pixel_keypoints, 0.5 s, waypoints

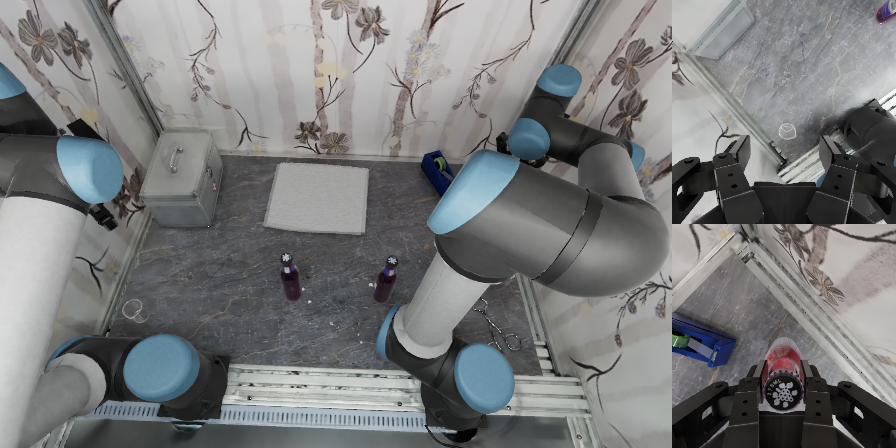R 474 -156 967, 10 45 89, 71 59 -38, 29. L -450 -20 684, -2 55 84, 75 56 -35, 61. Camera 935, 2 -55 -83

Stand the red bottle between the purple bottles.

R624393412612435417618441427 L227422500276502501257469498
